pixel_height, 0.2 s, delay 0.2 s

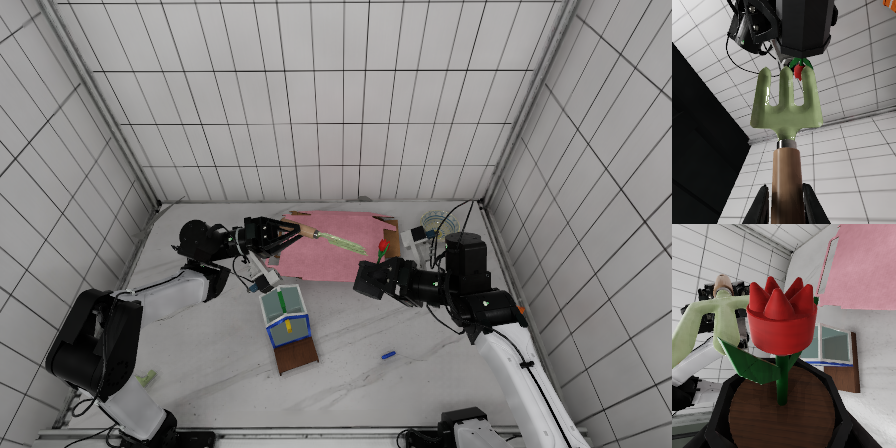R 70 598 375, -85 36 38, 46 86 21, 64. L -91 562 469, 98 -21 7, 17 91 38, 23. Camera 898, -1 75 66, 100 1 0

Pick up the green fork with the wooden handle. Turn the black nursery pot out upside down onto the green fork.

R375279301500500500459 L303236334499498499477
